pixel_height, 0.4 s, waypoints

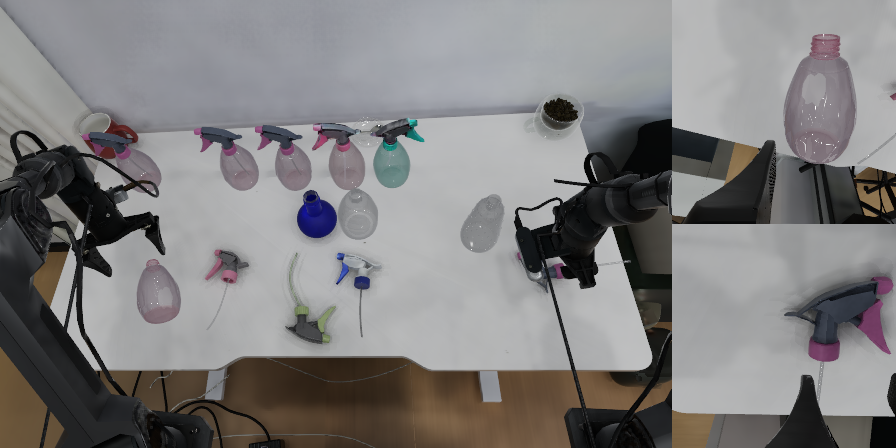R 345 757 309, 20 98 7, -10 -5 99, 50. L -457 721 328, 13 94 -30, 92 0 39, 98. Camera 850, -8 88 47, 100 10 0

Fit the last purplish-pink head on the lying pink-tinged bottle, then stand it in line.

R565259093500500500500 L135267127492499498501
